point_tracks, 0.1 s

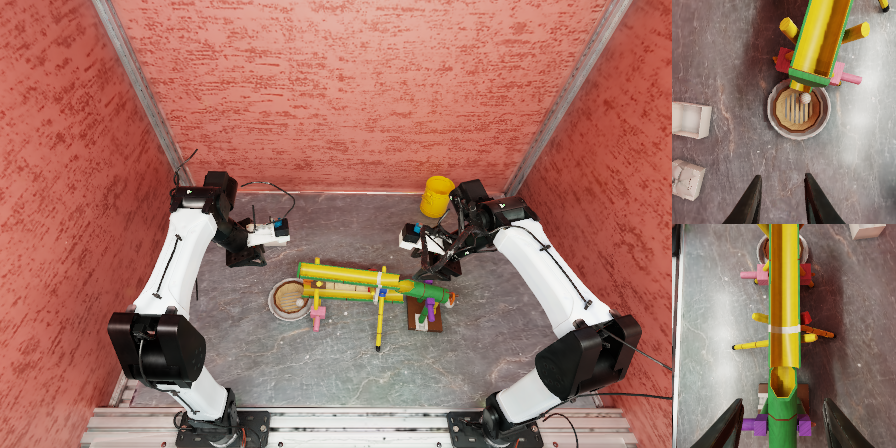R 187 95 760, -59 47 66, 9 -78 62, 53. L -178 78 783, 36 47 81, 20 80 -56, 31. Camera 883, 1 -63 -77
0: (461.6, 243.1, 0.681)
1: (418.7, 279.7, 0.737)
2: (416.6, 252.3, 0.783)
10: (229.1, 234.2, 0.686)
11: (261.3, 266.5, 0.769)
12: (259.7, 247.9, 0.797)

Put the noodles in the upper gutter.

0: (461.5, 243.1, 0.681)
1: (418.7, 279.8, 0.737)
2: (416.5, 252.2, 0.783)
10: (223.6, 235.5, 0.678)
11: (257.5, 267.9, 0.759)
12: (256.4, 249.4, 0.788)
